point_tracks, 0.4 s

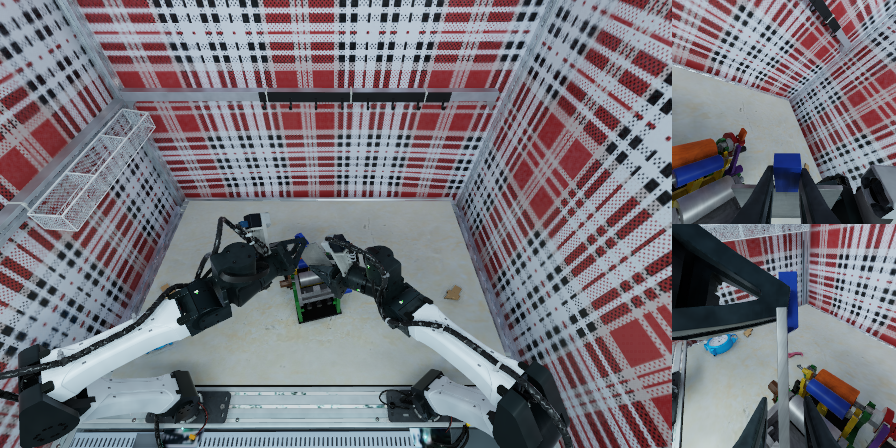R -45 99 716, -85 -23 47, 50 -61 61, 25. L -88 43 678, 57 -48 67, 68 -18 -71, 18. Camera 879, 0 -65 -76
0: (361.4, 279.7, 0.660)
1: (312.8, 270.6, 0.702)
2: (322.8, 257.8, 0.730)
10: (260.1, 272.7, 0.598)
11: (303.2, 241.2, 0.665)
12: (293.6, 243.4, 0.692)

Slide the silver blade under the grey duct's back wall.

0: (360.8, 277.9, 0.656)
1: (311.4, 268.5, 0.695)
2: (321.5, 255.5, 0.723)
10: (260.1, 272.8, 0.598)
11: (300.8, 241.8, 0.671)
12: (295.7, 242.9, 0.685)
